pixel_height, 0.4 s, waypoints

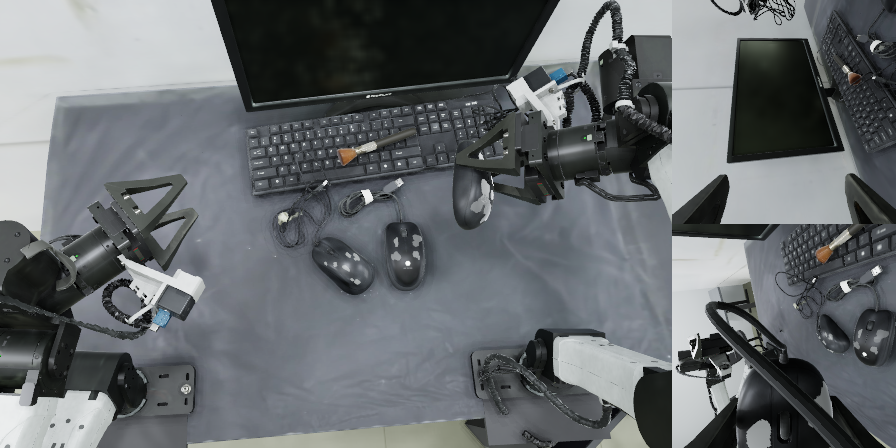R 168 572 255, -82 57 8, 56 82 -9, 58. L -182 575 214, 75 15 65, -11 99 -10, 82. Camera 821, 0 95 31, 100 0 0

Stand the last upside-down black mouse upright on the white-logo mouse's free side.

R519176216488505470489 L182202249501501500501
